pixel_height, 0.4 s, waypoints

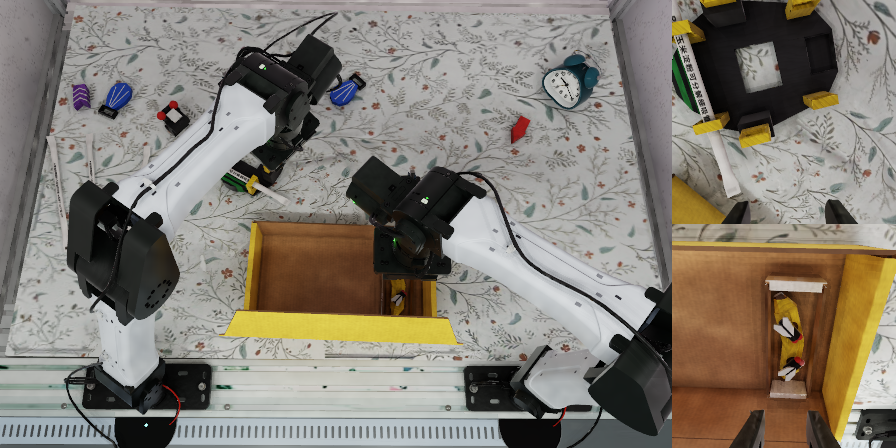R 107 744 176, -1 100 -5, 100 1 -3, 27. L -83 739 378, -11 96 24, 68 -11 72, 40. Camera 867, 1 95 31, 100 -1 0

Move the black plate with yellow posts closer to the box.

R403268123500500500499 L275157121497479514505
